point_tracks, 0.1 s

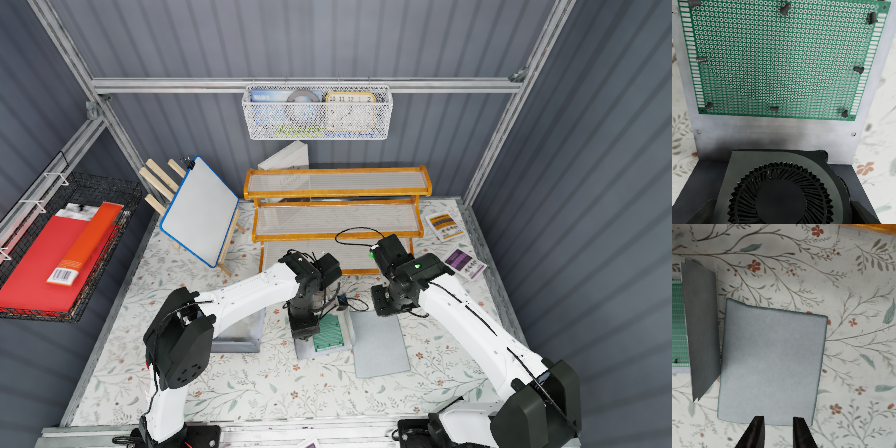R 127 194 768, -6 43 90, 97 -17 15, 17. L -87 260 829, -6 66 75, 25 74 -63, 69. Camera 880, 1 -64 -77
0: (400.5, 292.8, 0.660)
1: (381.2, 306.0, 0.765)
2: (395.7, 302.8, 0.771)
10: (301.7, 301.6, 0.739)
11: (305.8, 339.9, 0.801)
12: (299.4, 308.1, 0.856)

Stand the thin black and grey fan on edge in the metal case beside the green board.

0: (400.6, 292.8, 0.660)
1: (381.0, 306.0, 0.765)
2: (396.0, 302.7, 0.771)
10: (303.7, 302.7, 0.746)
11: (306.5, 339.2, 0.810)
12: (300.3, 309.6, 0.861)
